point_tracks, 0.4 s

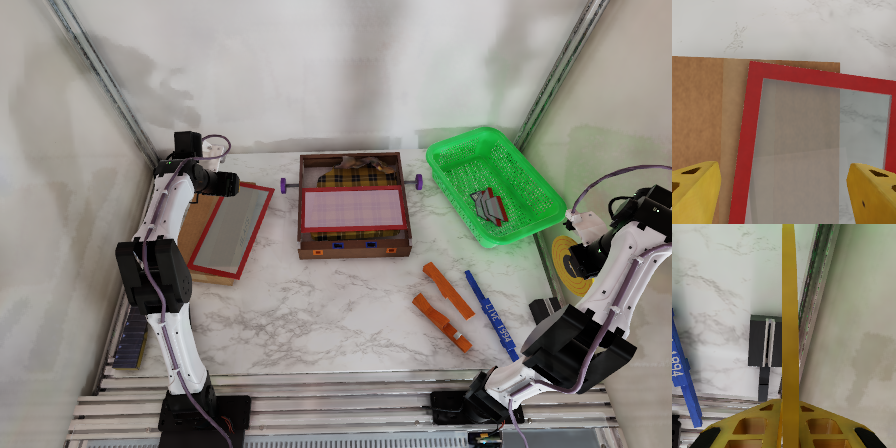R 522 92 823, 13 39 91, 96 -28 -2, 4. L -310 -106 1056, 12 0 99, 99 8 -12, 60. Camera 986, -1 -52 -85
0: (612.9, 249.1, 0.713)
1: (577.9, 269.2, 0.823)
2: (588.8, 266.1, 0.822)
10: (201.1, 180.1, 0.936)
11: (235.8, 186.0, 1.051)
12: (207.5, 184.1, 1.060)

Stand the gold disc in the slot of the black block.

0: (624.5, 268.4, 0.721)
1: (585.6, 293.4, 0.822)
2: (594.6, 291.9, 0.823)
10: (201.9, 180.7, 0.941)
11: (236.3, 186.9, 1.056)
12: (208.1, 184.9, 1.065)
